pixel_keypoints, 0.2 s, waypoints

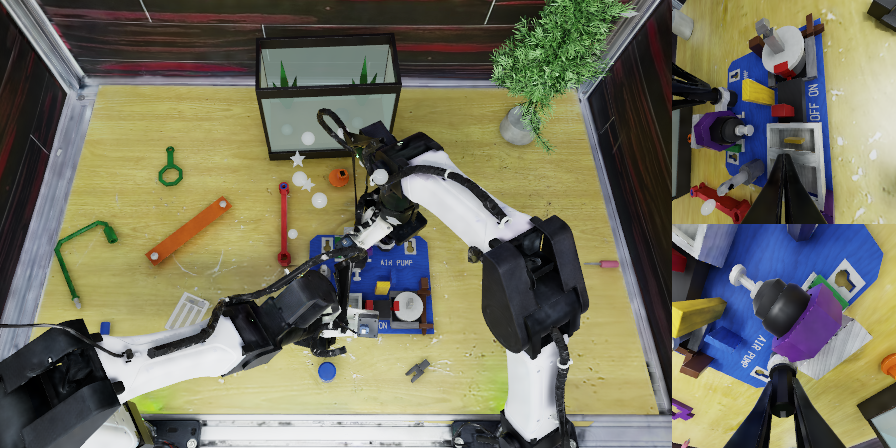R 96 15 869, 0 42 91, -61 -72 33, 20. L 4 144 825, 52 -2 86, -5 100 5, 0. Camera 857, 1 -42 -91

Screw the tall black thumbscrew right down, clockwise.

R561465499551523498553498499 L456653515493647517494630518
